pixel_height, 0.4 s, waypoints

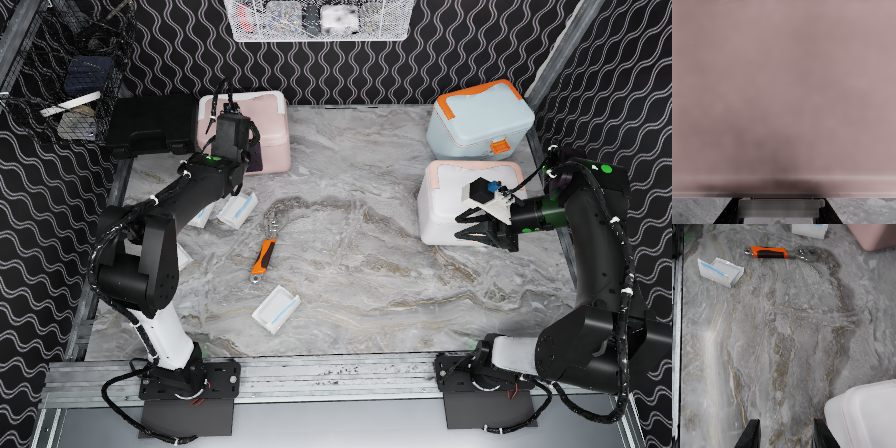R 243 659 336, -75 64 14, 19 1 98, 31. L -214 767 592, -7 67 74, 100 0 9, 43. Camera 897, 1 89 46, 100 -1 0

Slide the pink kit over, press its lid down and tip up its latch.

R463227238499500499499 L245152128499501500490
